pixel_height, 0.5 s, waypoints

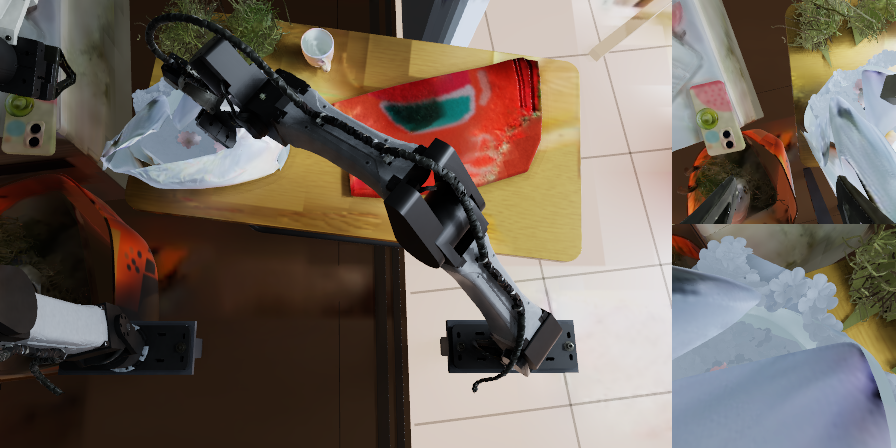R -186 792 376, -54 79 28, 47 1 88, 36. L -367 615 350, 9 92 37, 98 -1 -22, 70. Camera 871, 3 97 23, 100 -3 0

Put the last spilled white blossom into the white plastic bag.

R240086183498513499510 L042072255500500500501
